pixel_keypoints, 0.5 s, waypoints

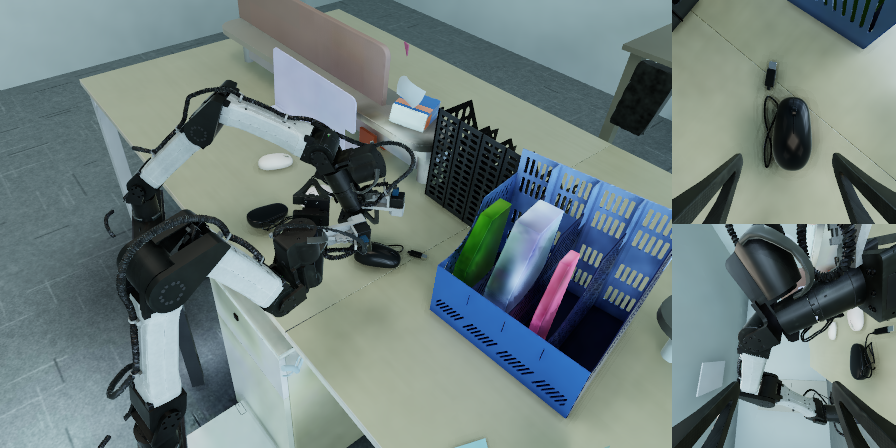R -46 -44 1064, 3 -72 69, -5 69 72, 93. L 80 21 1234, 44 74 51, -23 65 -73, 93. Camera 911, 0 -75 -67

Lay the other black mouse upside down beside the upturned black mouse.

R473535499477433497476498501 L518456497537543492549491495
